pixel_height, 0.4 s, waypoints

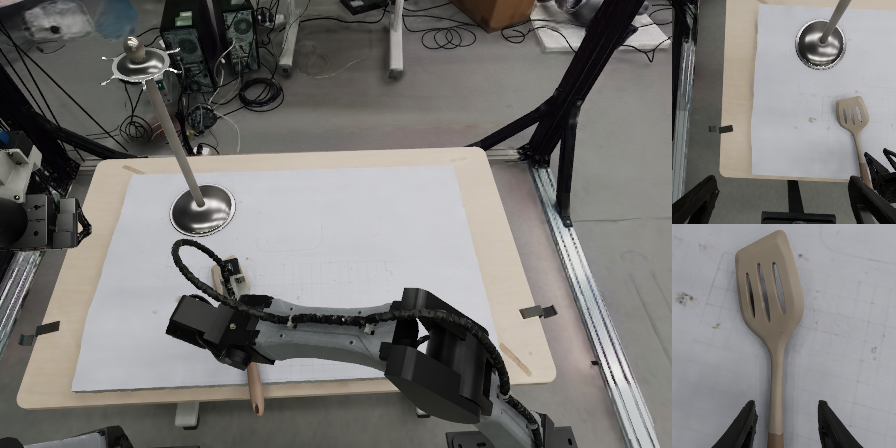R -161 741 291, -16 84 52, 96 1 28, 45. L -392 497 322, -4 89 45, 100 0 9, 93. Camera 810, 0 83 56, 100 0 0

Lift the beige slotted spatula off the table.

R242321063502501498499
